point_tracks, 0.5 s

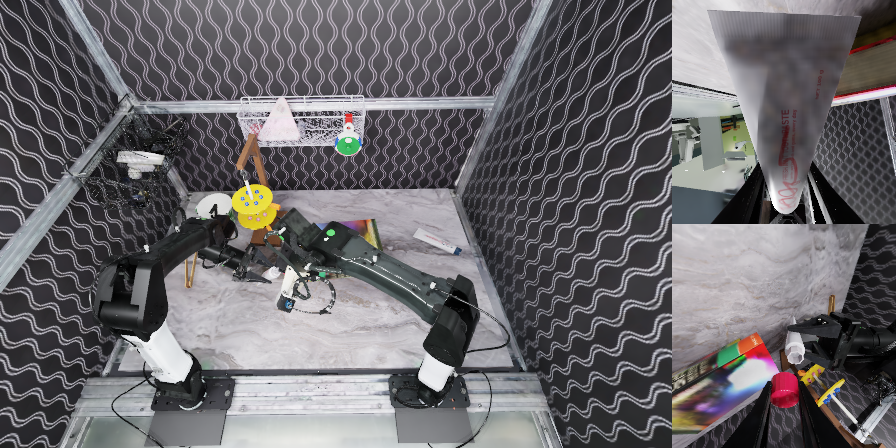R -120 112 726, -47 32 83, -85 -41 -33, 27. L -187 141 805, 87 43 25, 27 -83 48, 37. Camera 867, -1 -63 -78
0: (306.9, 258.0, 0.627)
1: (297.1, 271.6, 0.734)
2: (280.2, 264.9, 0.718)
10: (228.5, 257.1, 0.775)
11: (273.3, 265.1, 0.819)
12: (265.6, 283.6, 0.792)

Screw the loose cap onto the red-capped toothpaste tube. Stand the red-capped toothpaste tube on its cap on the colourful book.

0: (304.4, 258.7, 0.625)
1: (289.1, 269.5, 0.727)
2: (281.9, 266.7, 0.720)
10: (228.4, 257.1, 0.775)
11: (270.8, 270.9, 0.810)
12: (268.1, 277.4, 0.801)
